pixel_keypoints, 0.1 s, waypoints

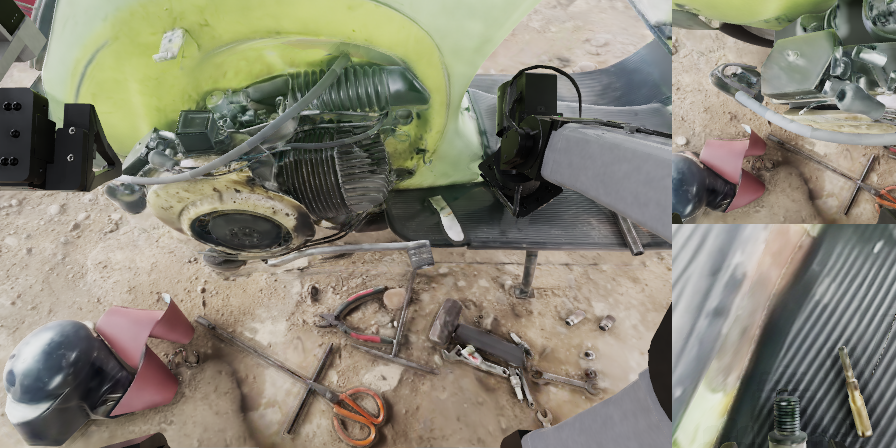R 302 -59 581, 45 9 89, 50 80 -33, 43. L -257 -54 323, 0 7 100, 100 -1 0, 92. Camera 755, 0 -52 -86

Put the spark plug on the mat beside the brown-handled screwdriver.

R682424494677440484686456506 L103341499
